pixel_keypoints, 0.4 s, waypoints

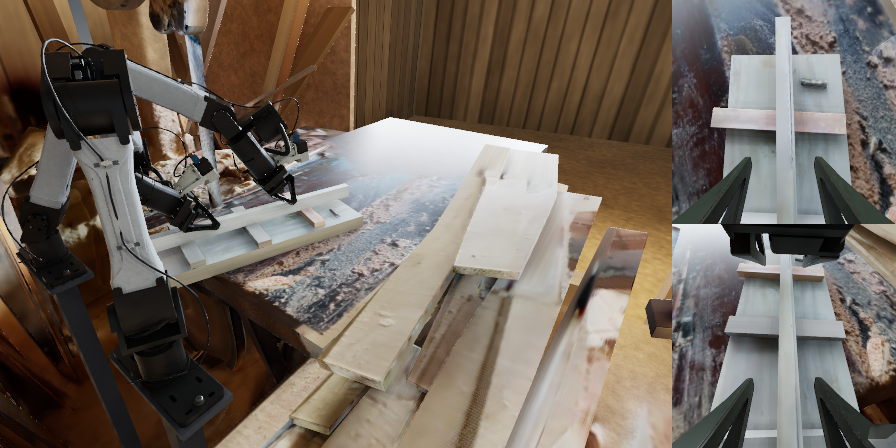R -280 -11 858, 64 37 67, 55 38 -74, 65. L -122 -71 943, 45 60 66, 53 42 -74, 66. Camera 485, 0 -88 -48

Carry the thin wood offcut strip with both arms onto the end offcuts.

R306432460355460469367483461 L403377448442445448426425457
